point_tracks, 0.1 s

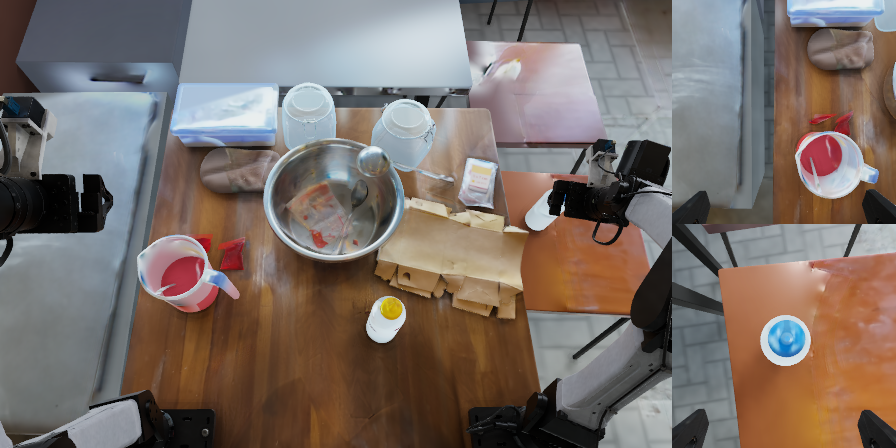R 478 -42 930, 6 -5 100, 99 15 -5, 94. L -342 -29 596, -2 -8 100, 100 0 2, 95. Camera 861, 1 -41 -91
0: (607.4, 203.2, 0.810)
1: (547.0, 198.7, 0.933)
2: (604.9, 207.1, 0.927)
10: (3.1, 204.8, 0.476)
11: (113.7, 201.2, 0.597)
12: (23.2, 201.1, 0.595)

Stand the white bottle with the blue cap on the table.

0: (598.2, 203.2, 0.845)
1: (541.2, 199.0, 0.967)
2: (597.1, 207.2, 0.961)
10: (3.1, 204.8, 0.476)
11: (113.7, 201.1, 0.596)
12: (23.2, 201.0, 0.595)
